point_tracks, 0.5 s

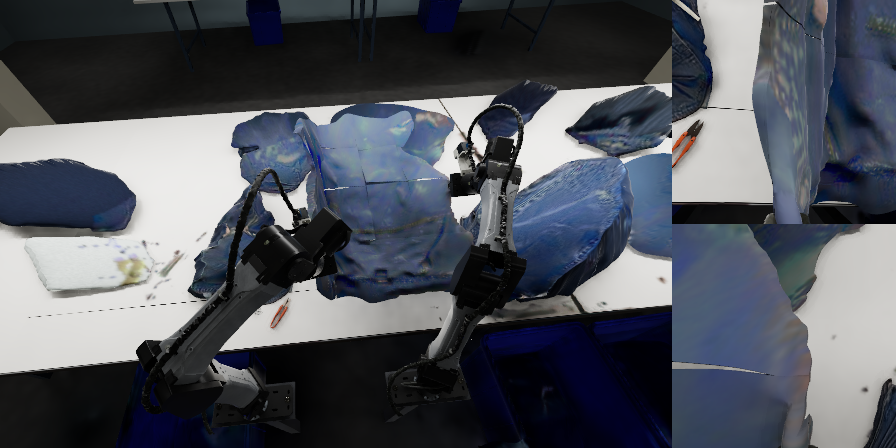R 352 -116 873, -14 -6 99, 99 -11 13, 9. L -47 87 663, 6 11 99, 97 -23 -3, 9. Camera 882, -2 -62 -78
0: (477.4, 182.6, 0.754)
1: (448.3, 186.1, 0.871)
2: (457.2, 185.2, 0.875)
10: (307.4, 263.1, 0.544)
11: (321.8, 260.6, 0.662)
12: (309.6, 263.5, 0.663)

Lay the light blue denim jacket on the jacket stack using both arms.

0: (536.6, 174.9, 0.660)
1: (504.4, 169.2, 0.775)
2: (512.0, 169.3, 0.775)
10: (323.6, 228.4, 0.521)
11: (339.5, 215.0, 0.635)
12: (330.6, 215.7, 0.638)
